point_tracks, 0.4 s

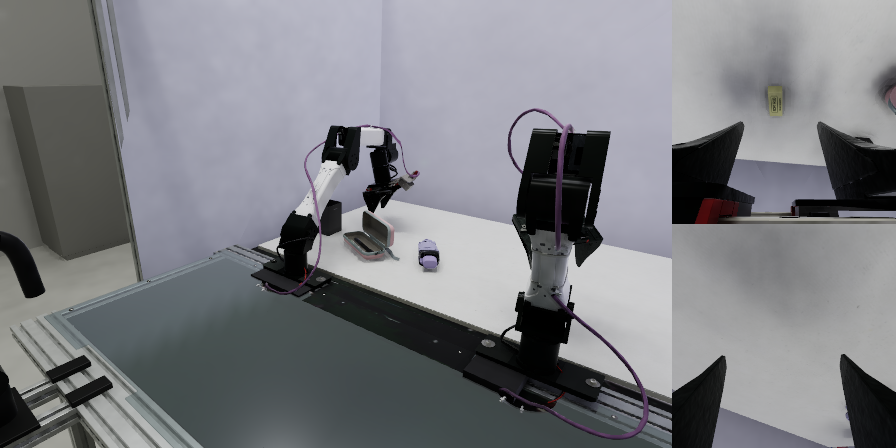R 464 80 895, 11 69 71, -99 13 2, 93. L 152 -58 1486, 21 96 19, -51 27 -81, 93. Camera 511, 0 -94 -34
0: (570.8, 222.7, 0.809)
1: (580.9, 258.5, 0.893)
2: (527.7, 265.1, 0.896)
10: (372.5, 174.4, 1.463)
11: (371.9, 211.7, 1.440)
12: (385.6, 204.0, 1.532)

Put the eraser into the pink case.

0: (570.9, 222.6, 0.809)
1: (580.9, 258.4, 0.893)
2: (527.7, 265.0, 0.896)
10: (373.6, 182.1, 1.481)
11: (376.3, 217.3, 1.479)
12: (384.0, 212.6, 1.530)
